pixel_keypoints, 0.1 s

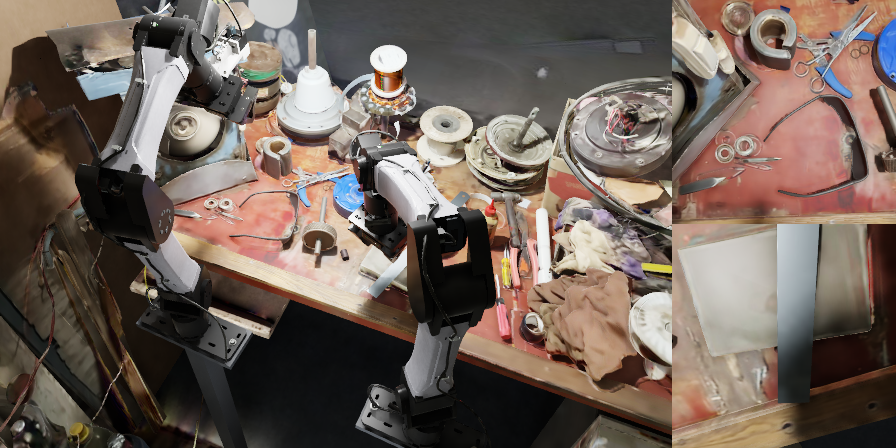R 86 45 1095, 8 55 83, 74 52 -42, 56. L -195 -207 1057, 19 22 96, 90 34 -25, 92. Camera 999, 0 -64 -77

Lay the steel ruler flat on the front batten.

R542489509528528508560563505
